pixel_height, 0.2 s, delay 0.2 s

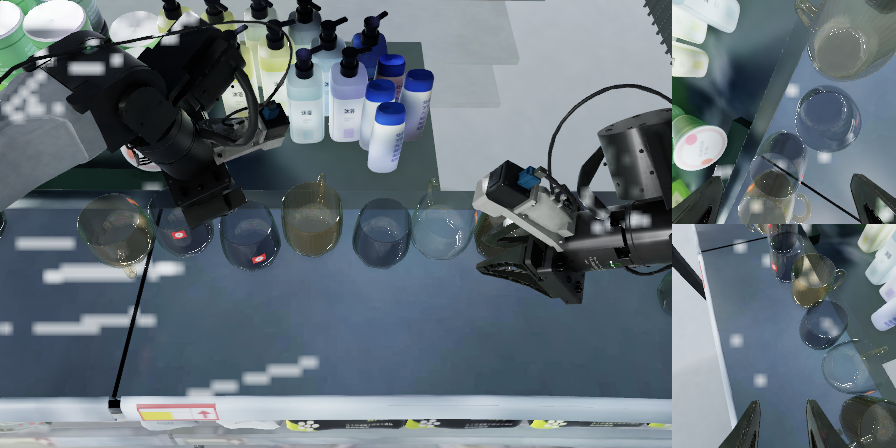R 178 496 246, -66 72 22, 33 1 95, 34. L -143 529 364, 9 95 31, 44 24 -87, 91. Camera 709, 2 87 49, 100 -2 0

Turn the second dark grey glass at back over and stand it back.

R491254213500500500501 L212174189502501498501
